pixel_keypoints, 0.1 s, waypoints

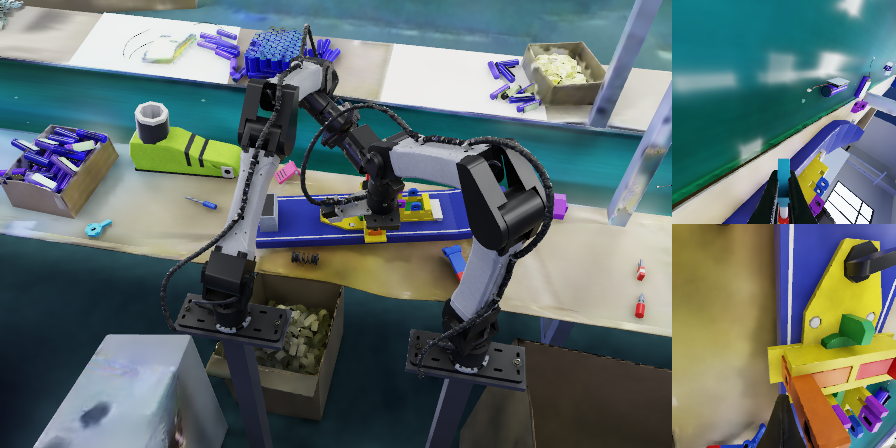R 84 -1 1201, -2 46 89, -6 -89 46, 0. L 64 -171 1389, 68 63 37, 72 -50 -48, 9. Camera 970, 0 -67 -74

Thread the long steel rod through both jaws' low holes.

R545454500542505500541492500 L492340494531391495525398492
